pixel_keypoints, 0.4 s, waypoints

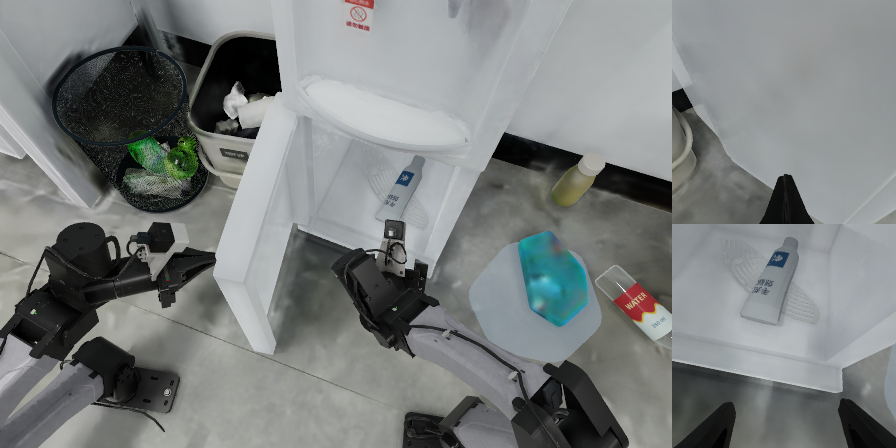R 107 69 900, 23 -38 90, 97 13 -20, 77. L -192 55 761, 90 -18 39, 35 83 -43, 0. Camera 939, 1 -47 -88

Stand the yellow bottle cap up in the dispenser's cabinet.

R618637480592569479650584475 L297577502380560501377544501
